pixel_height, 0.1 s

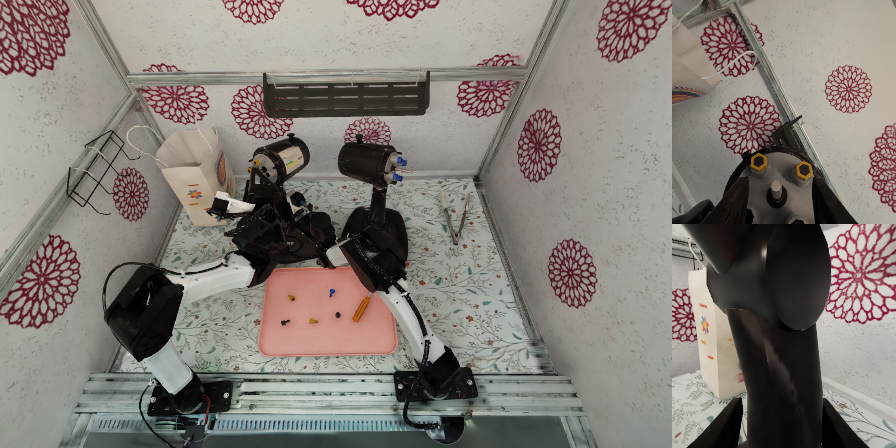R -193 750 665, -73 -18 66, 67 0 74, 52. L -221 554 572, -34 -26 91, 48 -88 -7, 45. Camera 894, -2 79 61, 100 3 0

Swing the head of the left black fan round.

R283202143499501500458 L253178340499499501501
